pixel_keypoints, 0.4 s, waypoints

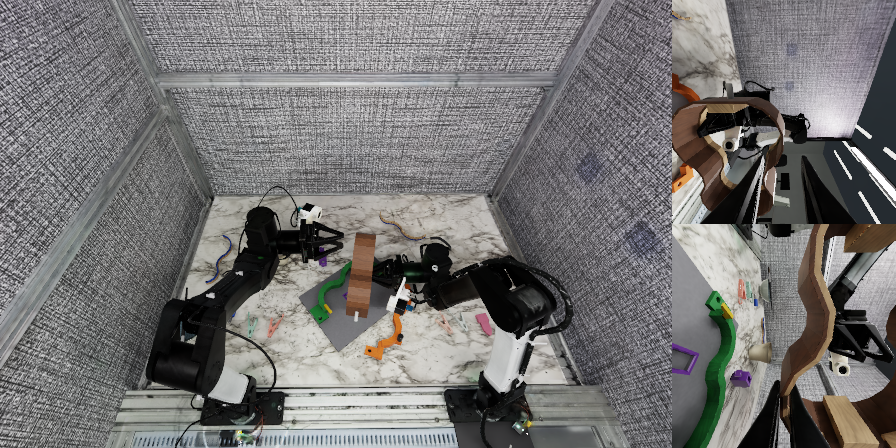R 90 140 833, -100 4 0, -3 -63 -78, 8. L 5 41 728, 100 -2 2, 0 -63 -77, 37. Camera 880, 0 -64 -77

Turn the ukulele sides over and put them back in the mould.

R575573500532578496532573504 L472527500522515494521537502
